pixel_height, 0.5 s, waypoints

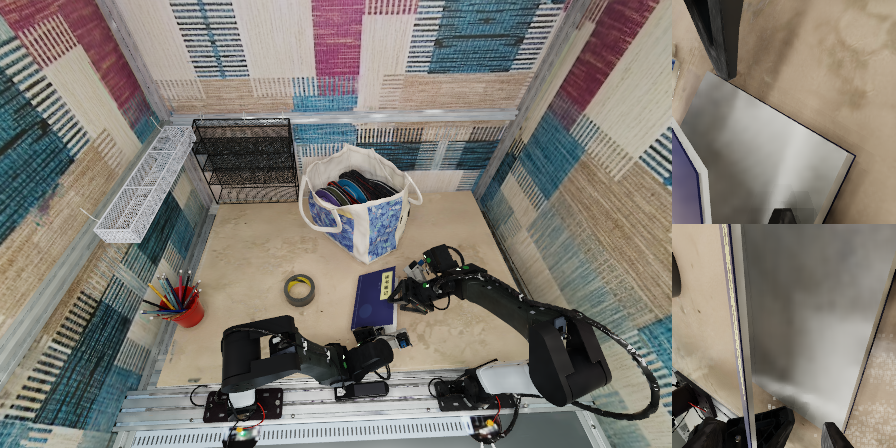R 178 789 368, -67 74 4, 74 67 -11, 54. L 129 841 307, 49 52 70, 40 59 -71, 0. Camera 869, 0 76 65, 100 0 0

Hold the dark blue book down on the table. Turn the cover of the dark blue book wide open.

R384294095502506498499 L383329011500505499500
